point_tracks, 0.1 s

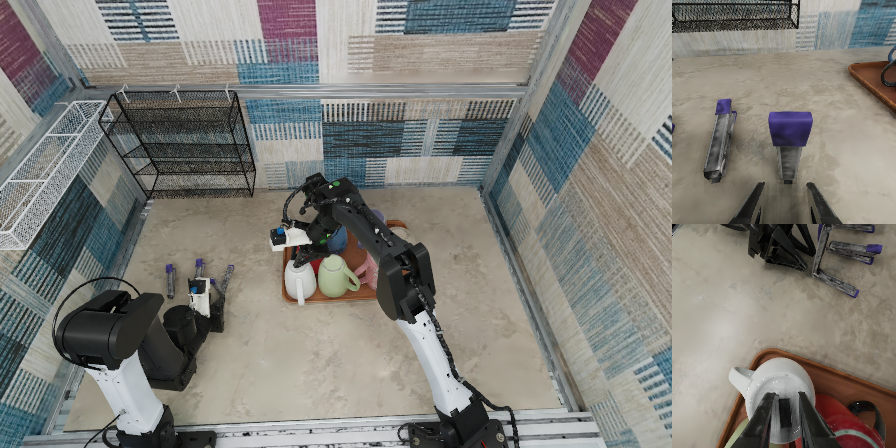R -100 93 911, -56 68 47, -38 -72 59, 20. L -319 196 954, 10 -47 88, 99 7 -7, 33. Camera 883, -2 -64 -77
0: (322.0, 228.5, 0.854)
1: (298.9, 266.9, 0.899)
2: (293.9, 254.5, 0.922)
10: (195.6, 331.4, 0.849)
11: (225.3, 299.0, 0.952)
12: (205.8, 297.3, 0.956)

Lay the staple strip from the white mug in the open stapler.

0: (322.0, 229.2, 0.857)
1: (299.6, 267.9, 0.901)
2: (294.4, 255.5, 0.925)
10: (195.6, 331.3, 0.849)
11: (225.5, 298.9, 0.952)
12: (205.6, 297.2, 0.956)
